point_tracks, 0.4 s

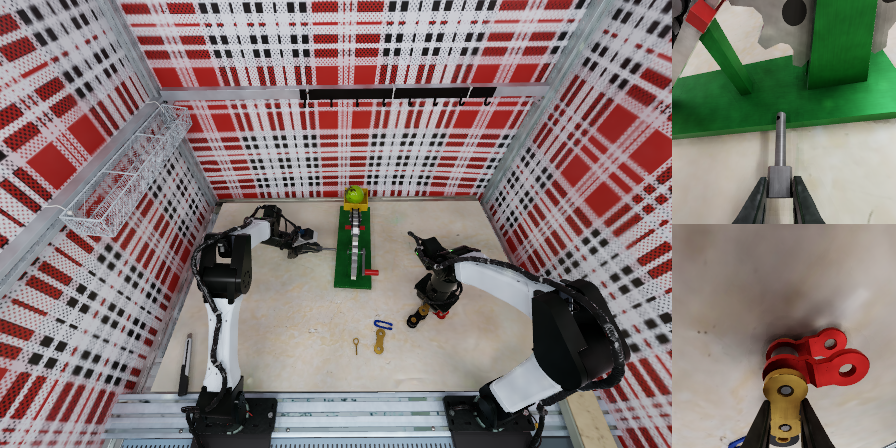R 276 240 777, 3 64 77, 64 58 -51, 19. L -71 83 919, 88 25 41, -6 90 -43, 18. Camera 806, -1 -64 -77
0: (439.9, 286.2, 0.685)
1: (423.4, 299.9, 0.787)
2: (434.3, 309.7, 0.767)
10: (283.2, 239.9, 0.870)
11: (315.4, 252.6, 0.911)
12: (316.4, 242.6, 0.927)

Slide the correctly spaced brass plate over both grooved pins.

0: (439.8, 286.8, 0.690)
1: (425.3, 302.2, 0.789)
2: (431.9, 308.1, 0.776)
10: (283.2, 239.9, 0.870)
11: (315.6, 250.6, 0.914)
12: (316.2, 244.6, 0.924)
